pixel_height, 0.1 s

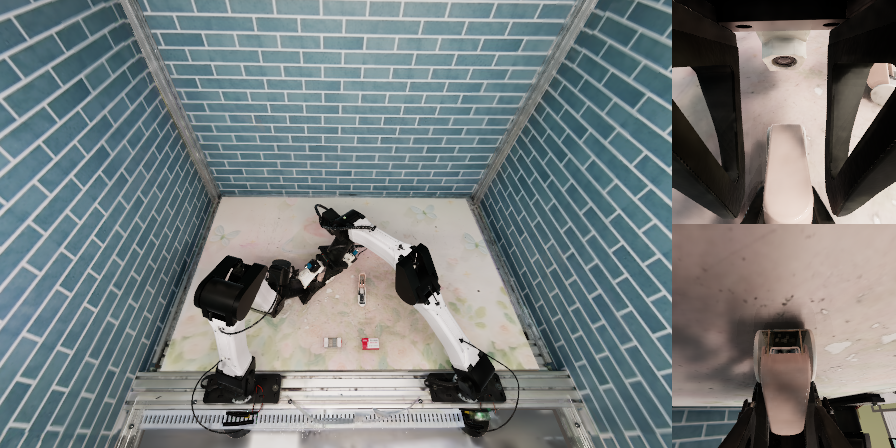R -37 833 462, -46 83 -32, 54 -3 -84, 40. L -43 871 455, 74 48 47, 54 -1 -84, 26. Camera 884, 1 77 63, 100 -1 0

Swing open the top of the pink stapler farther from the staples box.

R322275049500500500500 L320282014500500500490
